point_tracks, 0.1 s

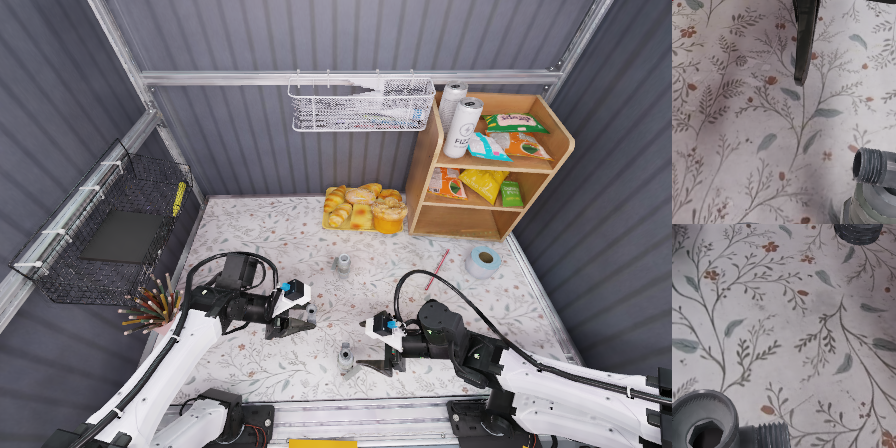R 62 269 626, -91 15 39, 15 -76 63, 78. L -59 207 622, 89 27 38, 7 72 -69, 40. Camera 791, -1 -64 -77
0: (417.5, 343.7, 0.579)
1: (361.3, 366.4, 0.595)
2: (365.0, 321.5, 0.657)
10: (256.5, 308.1, 0.576)
11: (309.8, 329.6, 0.601)
12: (309.6, 304.1, 0.642)

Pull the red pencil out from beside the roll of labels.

0: (427.4, 329.0, 0.588)
1: (371.0, 348.8, 0.610)
2: (376.2, 307.1, 0.672)
10: (269.3, 276.0, 0.605)
11: (319.9, 291.9, 0.635)
12: (320.4, 284.0, 0.648)
